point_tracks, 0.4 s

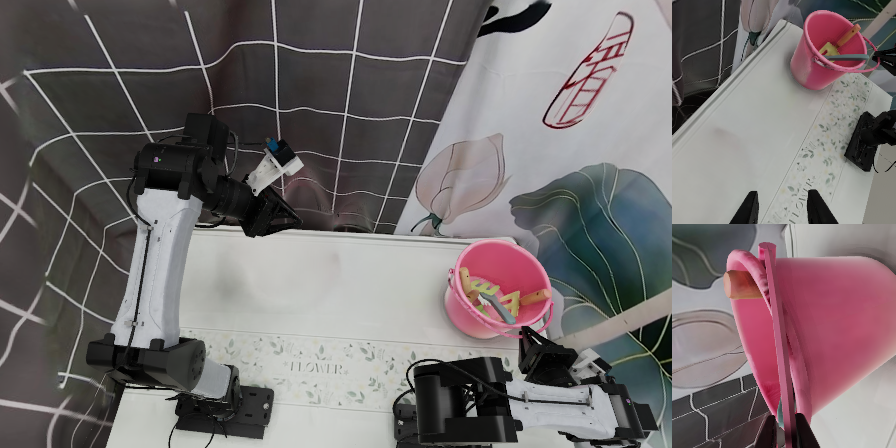R 370 214 734, -4 -53 85, -12 84 52, 13. L -78 -11 657, 72 24 65, 45 55 -71, 31. Camera 913, 2 -53 -85
0: (559.4, 389.6, 0.633)
1: (529.5, 328.1, 0.726)
2: (523.1, 339.8, 0.743)
10: (229.0, 197.5, 0.579)
11: (297.0, 225.5, 0.639)
12: (286.2, 209.8, 0.675)

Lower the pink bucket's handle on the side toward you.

0: (541.3, 399.7, 0.679)
1: (517.5, 336.0, 0.759)
2: (513.5, 344.7, 0.780)
10: (229.0, 197.5, 0.579)
11: (297.1, 225.6, 0.639)
12: (286.1, 209.6, 0.675)
